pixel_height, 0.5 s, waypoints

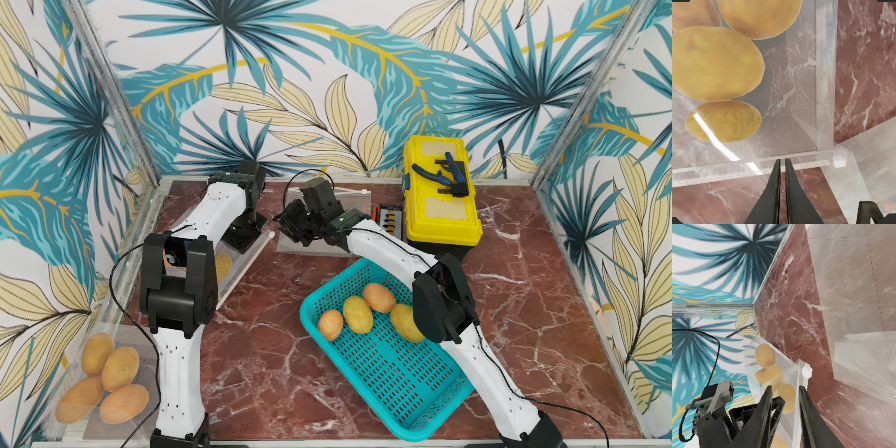R -118 772 625, -71 55 44, 51 83 -23, 24. L -201 791 571, -14 98 17, 50 -7 86, 4. Camera 875, 2 78 63, 100 -3 0

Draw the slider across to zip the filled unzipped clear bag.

R284227102499499499506 L242253073490500502496
